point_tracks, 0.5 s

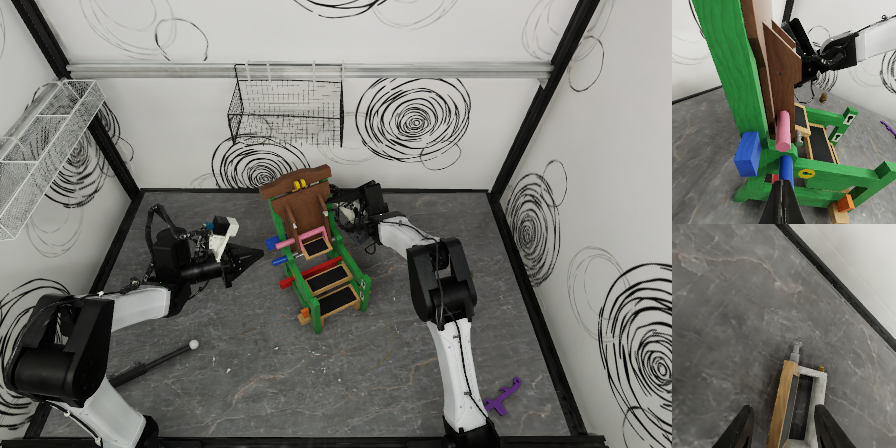R 59 -1 1107, -23 -2 97, 71 -69 15, 42. L -179 69 880, 88 -22 41, 46 51 -73, 3. Camera 897, 1 -64 -77
0: (369.6, 224.6, 0.990)
1: (348.9, 231.2, 1.102)
2: (363.9, 216.3, 1.111)
10: (203.5, 268.0, 0.830)
11: (259.1, 257.0, 0.872)
12: (255.9, 251.4, 0.888)

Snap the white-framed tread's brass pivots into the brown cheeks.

0: (366.7, 223.0, 1.008)
1: (346.5, 229.3, 1.120)
2: (361.4, 214.7, 1.129)
10: (203.5, 268.0, 0.830)
11: (259.1, 257.1, 0.871)
12: (255.9, 251.3, 0.888)
